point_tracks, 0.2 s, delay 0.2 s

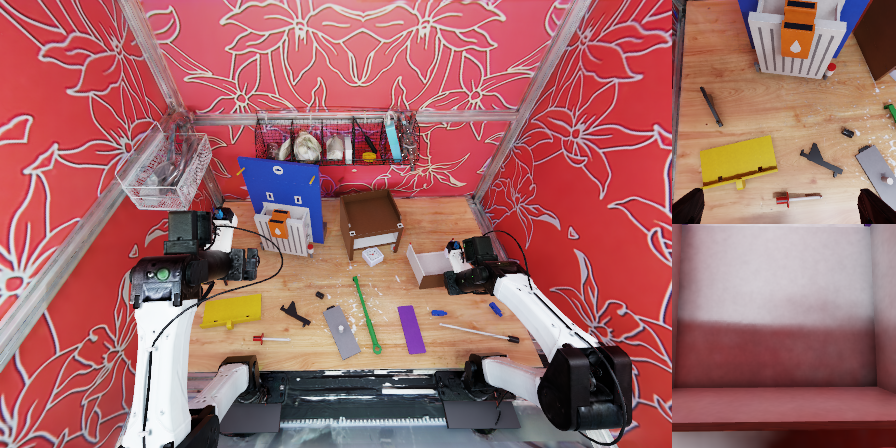R 351 185 835, -7 31 95, 99 -9 11, 12. L -235 84 638, 5 4 100, 100 4 -6, 93. Camera 862, -1 -66 -75
0: (471.3, 279.8, 0.722)
1: (445.2, 284.8, 0.834)
2: (455.0, 283.6, 0.837)
10: (209.6, 265.5, 0.518)
11: (259.8, 261.1, 0.635)
12: (212.7, 258.6, 0.641)

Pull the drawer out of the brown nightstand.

0: (465.8, 281.2, 0.760)
1: (444.0, 280.2, 0.877)
2: (450.1, 279.7, 0.878)
10: (209.7, 265.6, 0.518)
11: (259.8, 261.2, 0.635)
12: (212.7, 258.6, 0.641)
